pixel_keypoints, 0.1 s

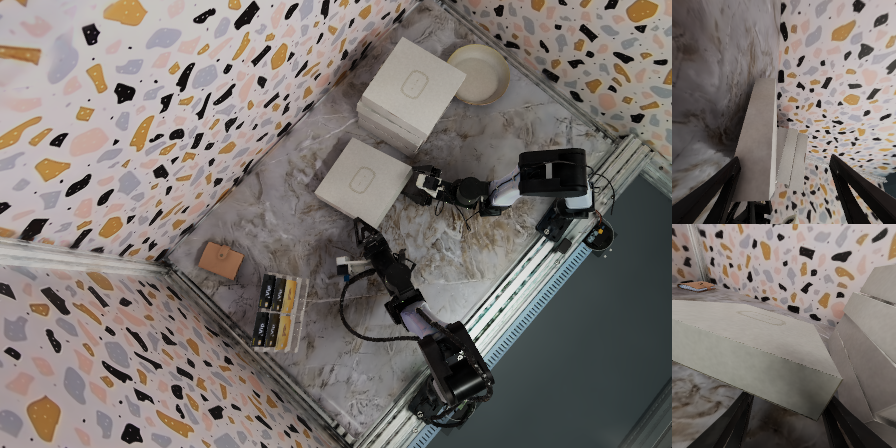R 193 -122 1153, -93 -30 22, 30 -95 -5, 66. L 68 8 1076, -47 -81 34, -25 -24 -94, 92. Camera 1164, 0 -16 -99

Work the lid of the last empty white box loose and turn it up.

R611456494564461489571421490 L550563502522496506530512499
